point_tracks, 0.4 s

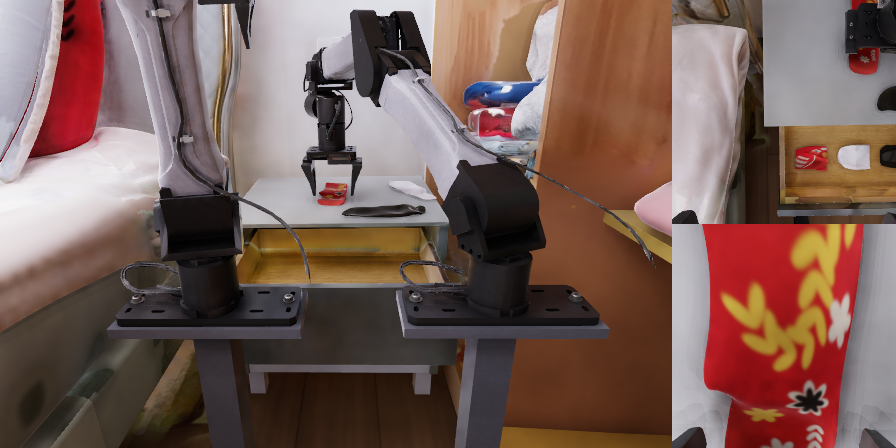R -6 -76 902, 2 93 36, 100 0 -7, 78. L -181 -279 628, 5 66 75, 100 0 -7, 91. Camera 594, -3 -94 -35
0: (331.9, 133.4, 0.859)
1: (310.8, 189.3, 0.906)
2: (355.9, 189.2, 0.899)
10: (191.7, -52.5, 0.538)
11: (252.6, 38.3, 0.624)
12: (180.5, 40.6, 0.631)

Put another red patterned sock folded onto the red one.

0: (331.3, 133.7, 0.860)
1: (310.2, 189.7, 0.905)
2: (355.3, 189.5, 0.899)
10: (191.7, -52.4, 0.538)
11: (252.7, 38.4, 0.624)
12: (180.4, 40.7, 0.632)
